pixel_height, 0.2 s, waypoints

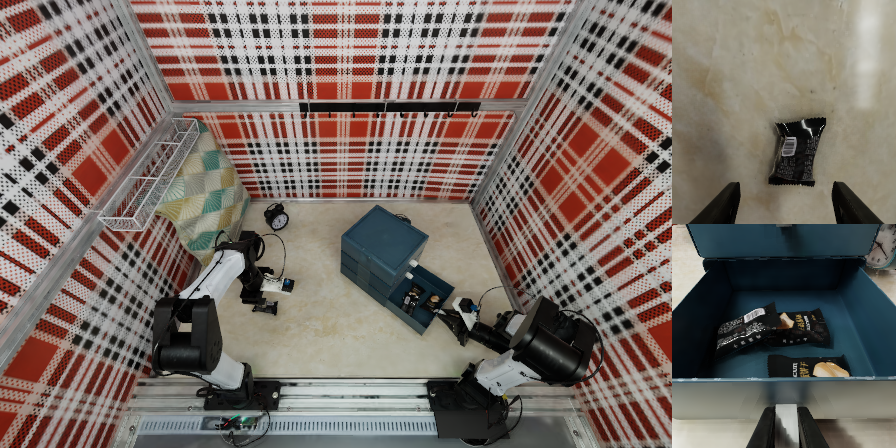R 341 856 336, -70 37 61, 67 2 74, 13. L -224 812 383, 15 99 1, -12 3 -99, 61. Camera 895, 0 77 64, 100 0 0

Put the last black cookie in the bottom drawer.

R444315039500500500487 L263296088496505497501
